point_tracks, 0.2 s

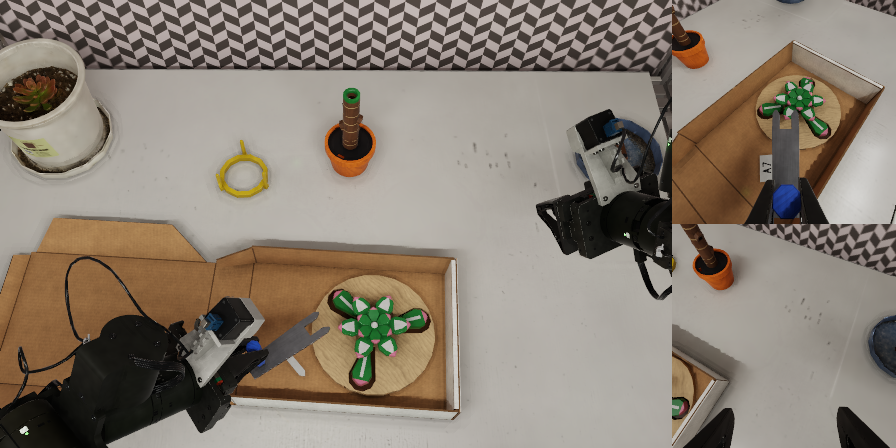R 282 -29 748, -29 -23 93, 91 -37 19, 67. L -95 144 701, 68 -17 71, 58 72 -38, 16. Camera 851, 0 -46 -89
0: (644.5, 223.3, 0.637)
1: (539.0, 213.4, 0.739)
2: (599.5, 187.4, 0.756)
10: (158.9, 389.6, 0.615)
11: (260.9, 364.2, 0.694)
12: (244.1, 339.0, 0.708)

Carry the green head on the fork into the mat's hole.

0: (644.6, 223.2, 0.637)
1: (539.0, 213.4, 0.739)
2: (599.5, 187.4, 0.757)
10: (158.2, 387.2, 0.617)
11: (255.7, 355.4, 0.699)
12: (246.2, 341.6, 0.707)
